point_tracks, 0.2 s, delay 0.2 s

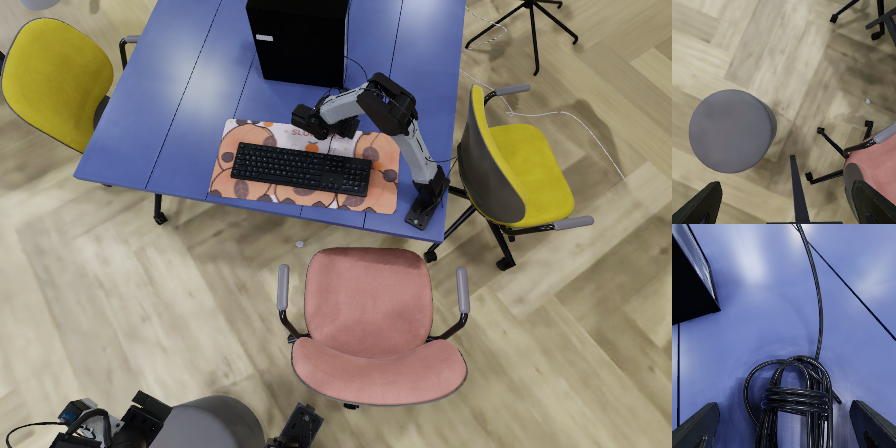R 32 -364 1254, 41 -46 79, 85 49 -16, 92. L -380 372 692, -40 8 91, 53 -79 30, 92. Camera 1074, 0 -34 -94
0: (330.4, 125.3, 1.160)
1: (331.4, 109.3, 1.263)
2: (359.8, 124.0, 1.245)
10: (125.0, 453.9, 0.582)
11: (153.2, 394.8, 0.709)
12: (111.6, 452.2, 0.675)

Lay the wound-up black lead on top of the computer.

0: (332.3, 127.4, 1.166)
1: (338.6, 114.5, 1.267)
2: (356.5, 123.1, 1.253)
